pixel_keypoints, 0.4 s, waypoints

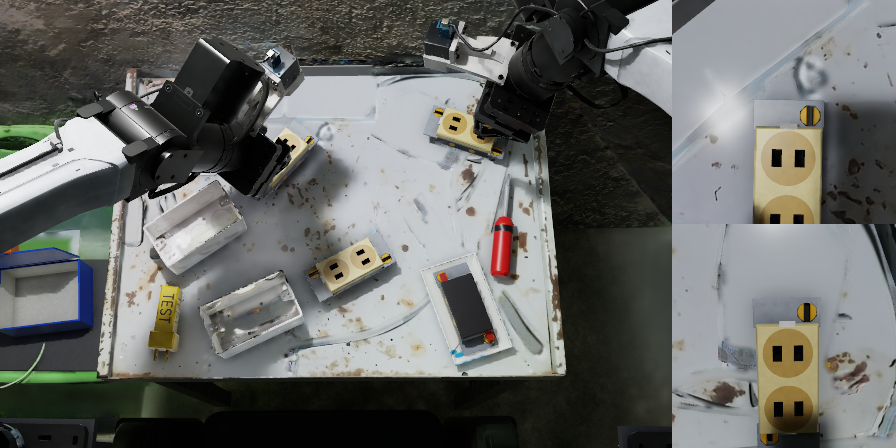R 179 -135 828, -24 19 95, 36 -89 27, 62. L -84 -91 844, 35 -8 93, 76 61 -23, 58. Camera 1504, -3 -31 -95

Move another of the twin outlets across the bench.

R709264509649372508668288508 L376378497455412496404351498
